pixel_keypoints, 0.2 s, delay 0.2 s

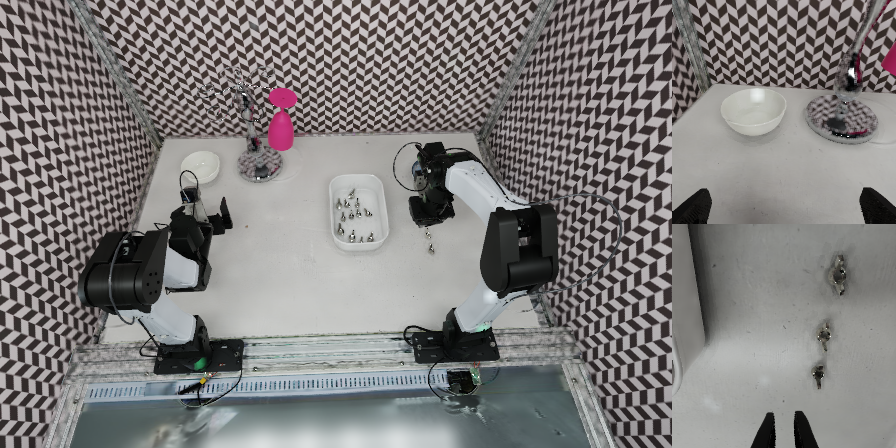R 231 -2 926, -3 47 88, 99 -9 8, 14. L -348 -55 936, -10 -73 68, 99 -10 4, 91. Camera 891, 1 -53 -85

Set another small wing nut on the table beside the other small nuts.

R574447510557488506572485508 L364520500
